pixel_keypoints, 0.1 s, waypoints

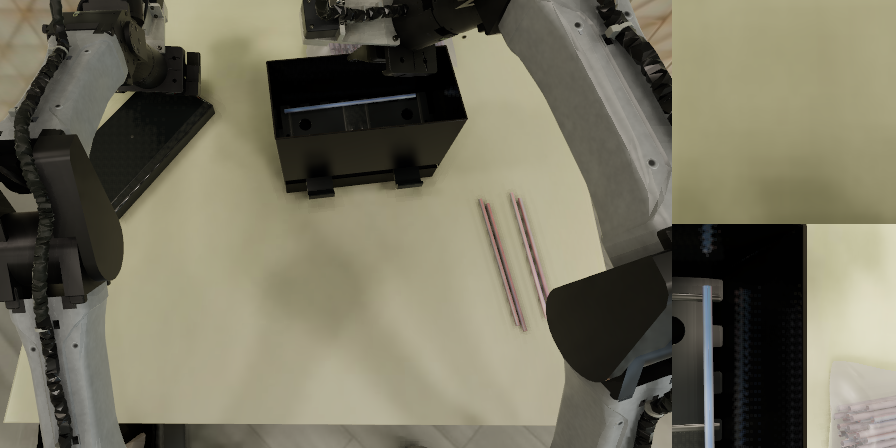R 24 -203 535, -56 -4 83, -11 -99 -13, 23. L -270 -231 756, -3 -12 99, 100 3 3, 91. Camera 641, 4 -37 -93

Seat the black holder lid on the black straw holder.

R598177497523265498518201498 L308252511372280509301276510
